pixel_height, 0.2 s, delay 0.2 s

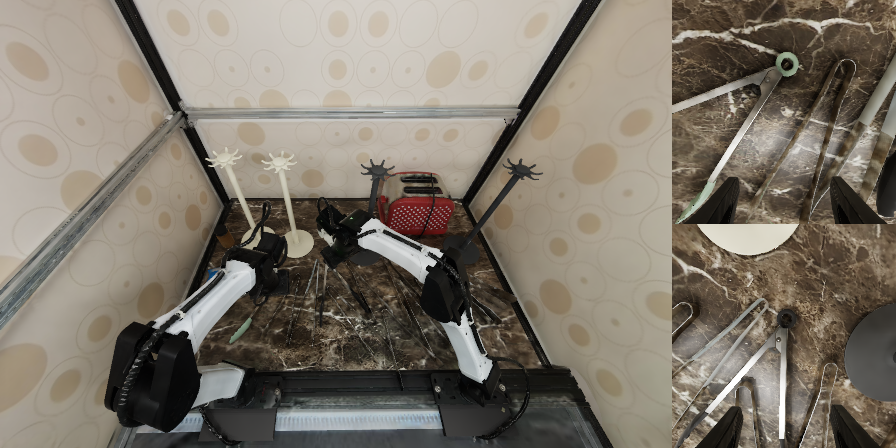R 8 684 415, -16 97 20, 79 1 61, 63. L -188 694 306, -3 98 18, 99 0 14, 64. Camera 795, 1 77 64, 100 -1 0

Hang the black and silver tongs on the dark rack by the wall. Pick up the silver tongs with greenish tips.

R337264094492501492501 L275294097492498499499
